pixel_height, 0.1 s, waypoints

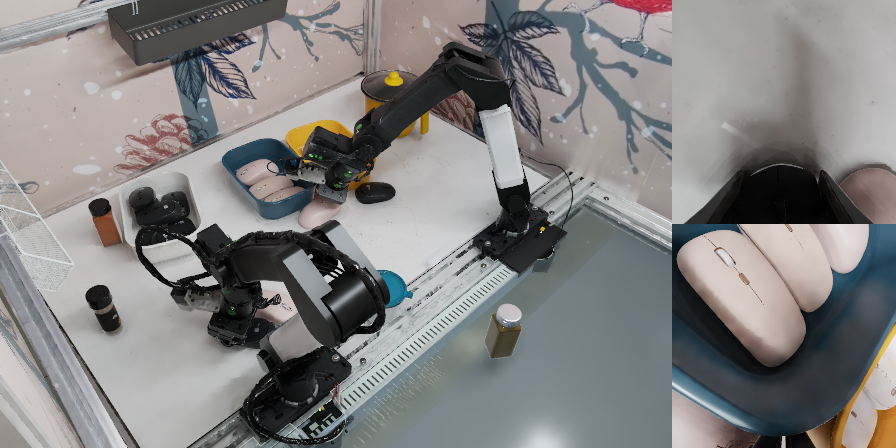R -38 821 998, -38 81 45, 18 -41 89, 4. L -199 842 621, -22 96 15, 23 -9 97, 57. Camera 859, 0 68 73, 100 1 0

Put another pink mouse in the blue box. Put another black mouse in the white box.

R322199029497497497499 L234328013502501499483
